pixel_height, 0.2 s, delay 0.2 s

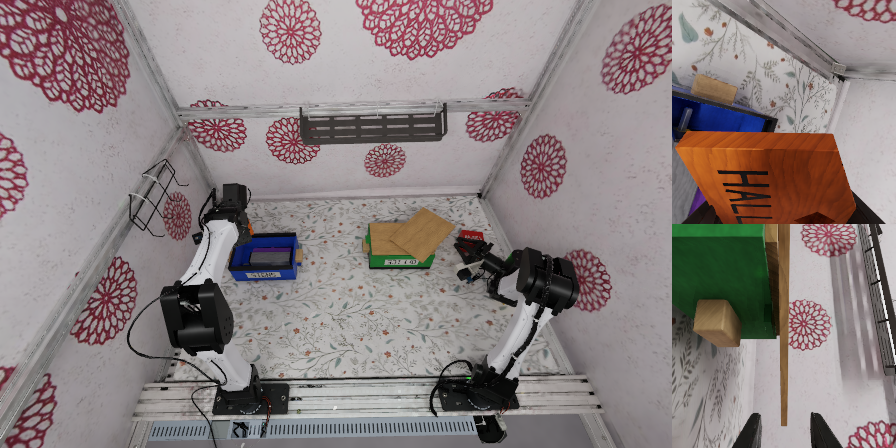R 400 790 555, -69 0 72, 0 -100 1, 30. L -346 689 553, -40 78 49, -32 -62 72, 69. Camera 888, -2 77 64, 100 3 0

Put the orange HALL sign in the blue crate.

R459243098500500500499 L256242144454540462493
